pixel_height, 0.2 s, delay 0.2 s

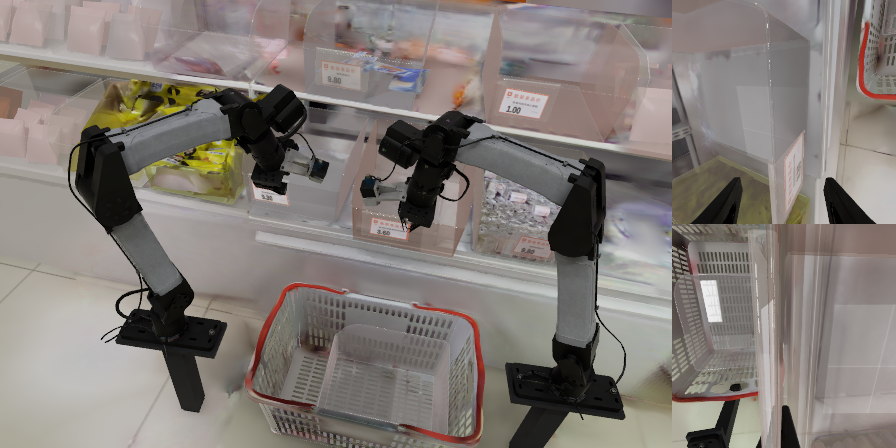R 177 620 734, -9 98 17, 24 -14 96, 3. L -85 584 839, 23 85 47, -24 52 -82, 59. Camera 1118, 3 64 76, 100 -4 0

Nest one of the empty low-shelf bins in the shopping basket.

R408228495499500499497 L285180523501498502501
